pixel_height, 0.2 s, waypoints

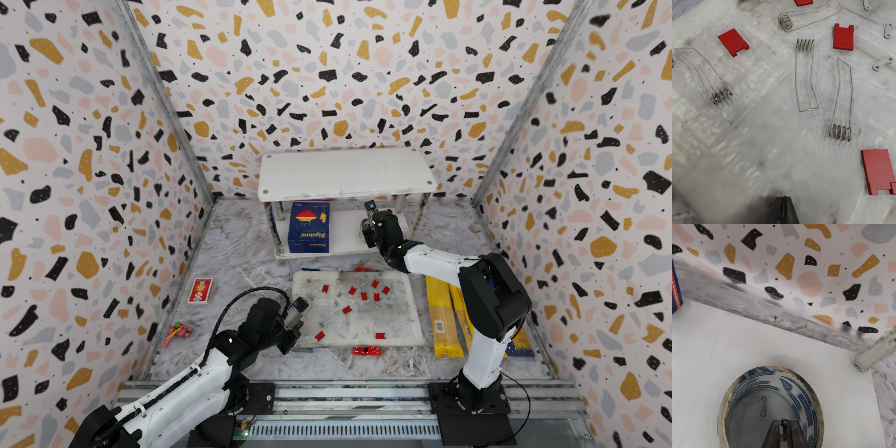R 141 709 613, -9 46 89, 93 -29 24, 5. L -94 805 305, 54 69 48, 67 0 -74, 0. Camera 864, 1 76 65, 100 -1 0

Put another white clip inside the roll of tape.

R372219135483518528495 L299326056499500501500
